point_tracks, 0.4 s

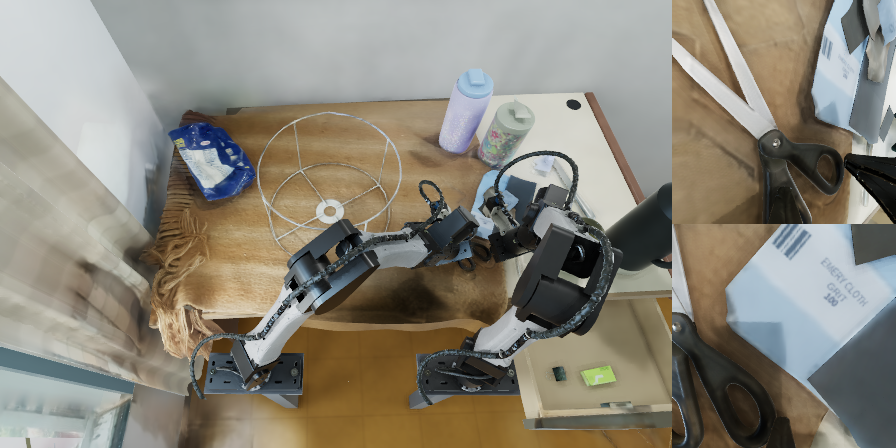R 388 63 973, -15 26 96, 94 -25 21, 0. L 304 61 973, 58 8 81, 80 -27 -54, 0. Camera 914, -2 -48 -88
0: (523.2, 238.8, 0.859)
1: (490.5, 250.7, 0.971)
2: (497.5, 248.5, 0.975)
10: (442.3, 247.3, 0.875)
11: (463.9, 248.0, 0.967)
12: (456.0, 249.9, 0.978)

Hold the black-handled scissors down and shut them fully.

0: (520.9, 240.1, 0.858)
1: (484.5, 252.6, 0.967)
2: (491.1, 250.5, 0.973)
10: (441.6, 247.8, 0.877)
11: (462.1, 249.2, 0.971)
12: (454.3, 251.1, 0.981)
